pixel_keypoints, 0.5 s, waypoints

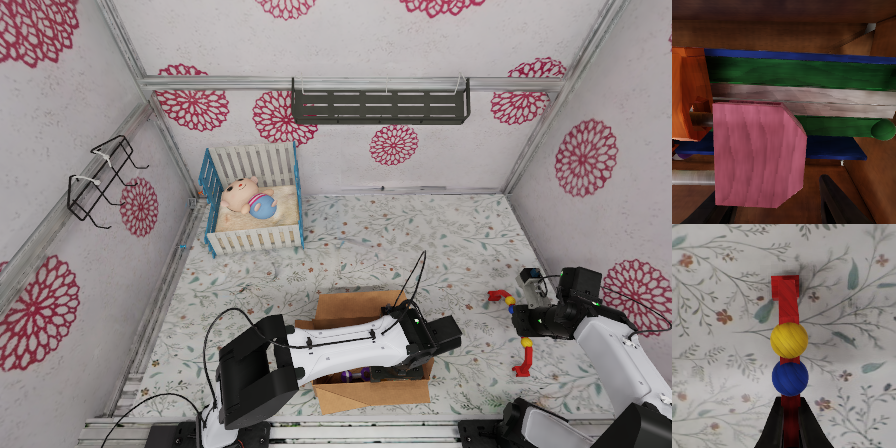R 443 232 739, 1 29 96, 100 0 -1, 12. L 119 324 682, 0 59 81, 100 -4 3, 56. Camera 803, -1 -64 -77

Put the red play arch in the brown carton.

R720639473681639477690639477 L567680407575701421538704420
